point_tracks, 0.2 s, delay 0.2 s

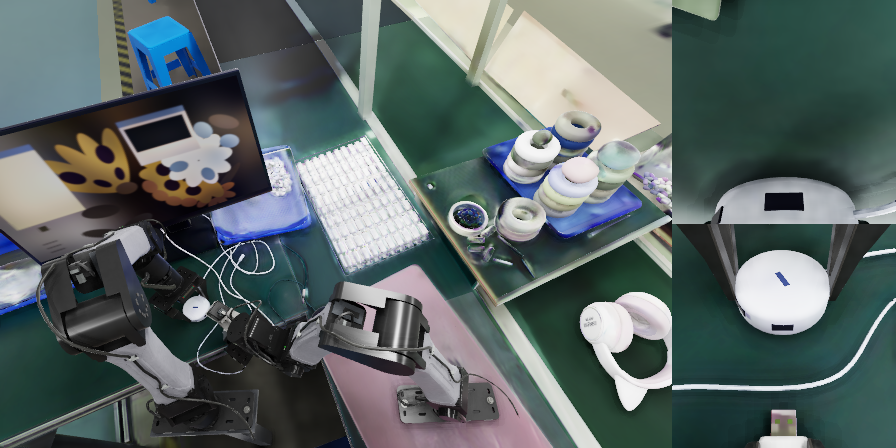R -245 243 832, -71 -2 70, 49 -72 48, 23. L -338 198 858, 28 66 69, 50 -72 48, 60. Camera 834, -1 -57 -82
0: (259.5, 341.5, 0.748)
1: (224.5, 336.8, 0.822)
2: (236.2, 320.9, 0.843)
10: (164.0, 278.9, 0.775)
11: (206.1, 293.2, 0.877)
12: (182.9, 321.1, 0.839)

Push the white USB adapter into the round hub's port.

0: (248.9, 337.8, 0.744)
1: (218.0, 328.9, 0.823)
2: (223.6, 321.5, 0.833)
10: (164.0, 279.0, 0.775)
11: (200.5, 300.0, 0.868)
12: (188.9, 313.9, 0.848)
